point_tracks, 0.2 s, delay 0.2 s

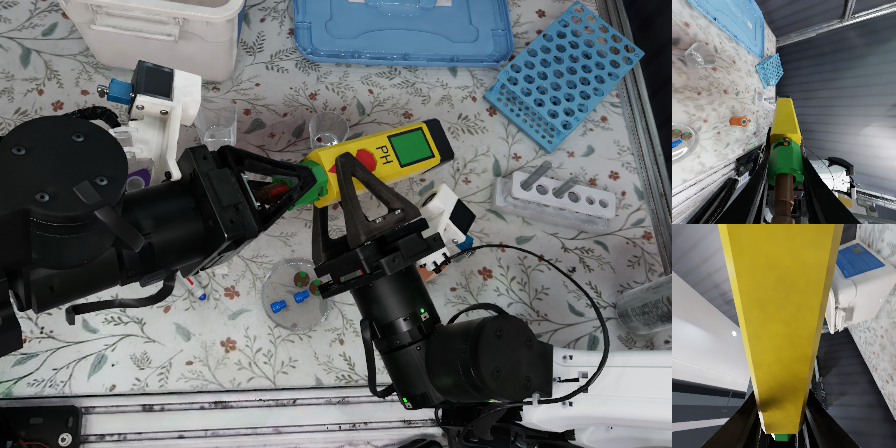R 1 -39 466, -41 -91 7, -50 29 82, 35. L -36 -28 439, 77 -28 57, 48 -32 -81, 31. Camera 694, 11 -34 -93
0: (398.3, 310.2, 0.458)
1: (354.6, 164.4, 0.444)
2: (321.1, 188.2, 0.488)
10: (140.1, 234.2, 0.370)
11: (304.1, 175.6, 0.418)
12: (276.6, 200.5, 0.460)

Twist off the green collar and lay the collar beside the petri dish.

0: (398.8, 309.9, 0.459)
1: (343.8, 172.3, 0.459)
2: (331.7, 181.0, 0.475)
10: (119.4, 238.4, 0.365)
11: (278.3, 185.7, 0.426)
12: (268.5, 196.6, 0.442)
